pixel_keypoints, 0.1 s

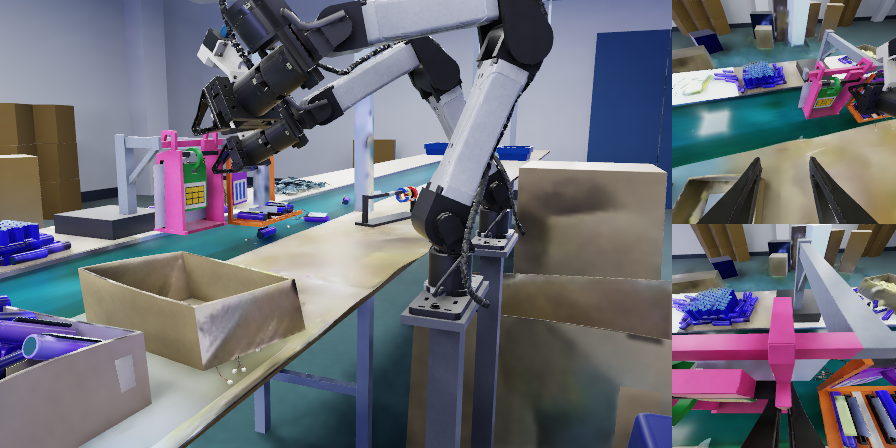R -234 -111 1140, -82 36 45, 42 -14 89, 8. L -182 -141 842, -72 37 59, 58 -14 80, 51. Camera 258, 0 -98 -18

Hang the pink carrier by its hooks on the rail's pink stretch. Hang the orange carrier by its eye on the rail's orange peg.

R430386502383426504388426498 L430295500396357502358358498
